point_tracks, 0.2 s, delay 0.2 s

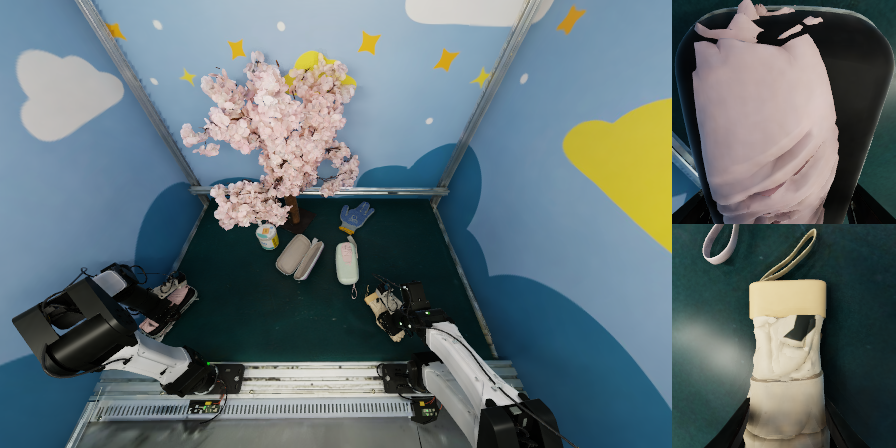R 169 317 750, -32 33 89, 86 -30 42, 48. L -571 296 744, 0 60 80, 91 34 -25, 83. Camera 803, 2 -63 -78
0: (406.7, 318.8, 0.643)
1: (377.7, 321.8, 0.736)
2: (393.0, 312.3, 0.764)
10: (142.7, 299.9, 0.648)
11: (178.5, 318.1, 0.731)
12: (156.8, 304.7, 0.757)

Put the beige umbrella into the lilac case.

0: (404.4, 310.0, 0.610)
1: (376.1, 313.2, 0.706)
2: (390.2, 306.1, 0.728)
10: (142.6, 299.8, 0.648)
11: (174.0, 315.3, 0.736)
12: (161.0, 307.2, 0.752)
